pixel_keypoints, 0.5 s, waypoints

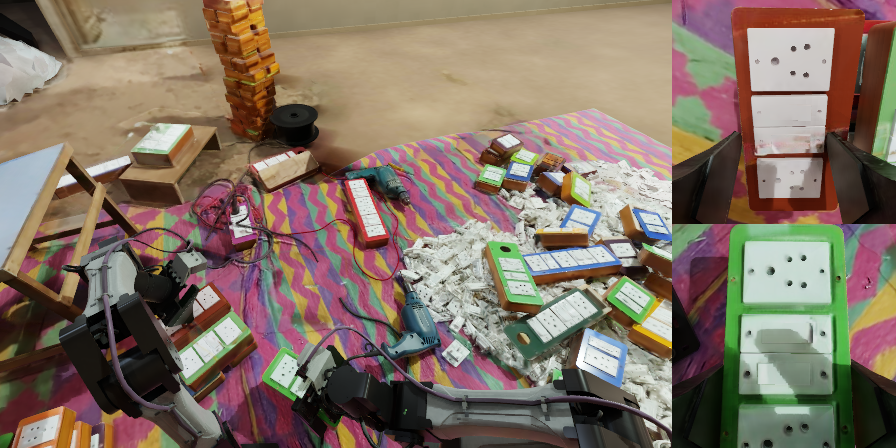R -49 346 677, -74 5 67, 49 -64 59, 81. L -373 205 793, 37 35 86, 70 50 -51, 69. Camera 816, -2 -70 -72

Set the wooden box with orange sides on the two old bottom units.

R520769480462771490485713477 L298611449353640463333598461
